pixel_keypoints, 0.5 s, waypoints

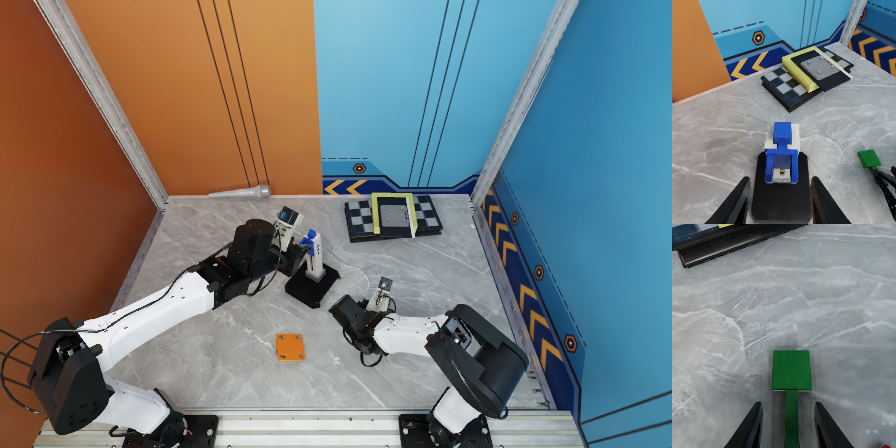R 117 229 914, 29 -13 95, 92 31 -24, 36. L -92 50 816, 48 -23 85, 83 42 -36, 43. Camera 896, 0 -64 -77

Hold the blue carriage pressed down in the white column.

R532658525534626520549635521 L436559543477540537458525533
